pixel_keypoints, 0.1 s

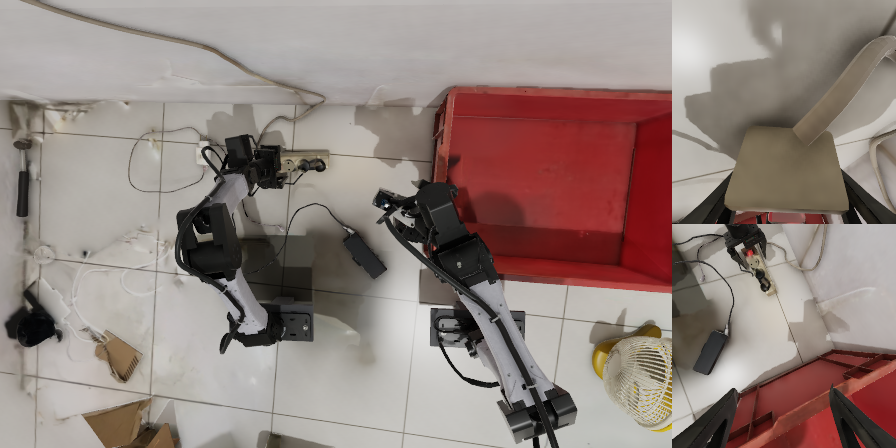R 148 -46 861, -28 -42 86, 42 -86 -28, 77. L -152 -174 1191, 44 -30 84, -5 -95 -31, 74. Camera 1201, -12 8 -99

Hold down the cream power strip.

R586495532551494527563436530 L423423500447396506449424495
